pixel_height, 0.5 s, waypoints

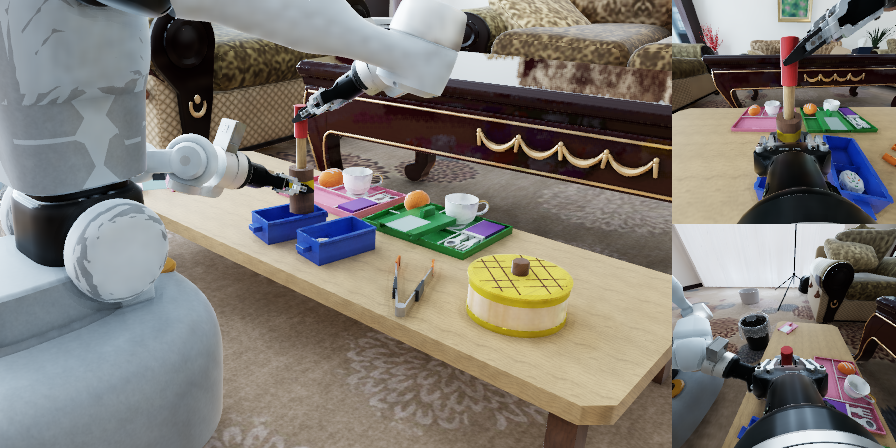R -71 297 1326, -71 55 44, 54 2 84, 26. L -69 446 1324, 63 40 66, 73 -1 -69, 52. Camera 733, 0 37 93, 100 -1 0

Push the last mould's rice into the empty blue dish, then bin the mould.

R300136399500500500474 L302188287500500500459
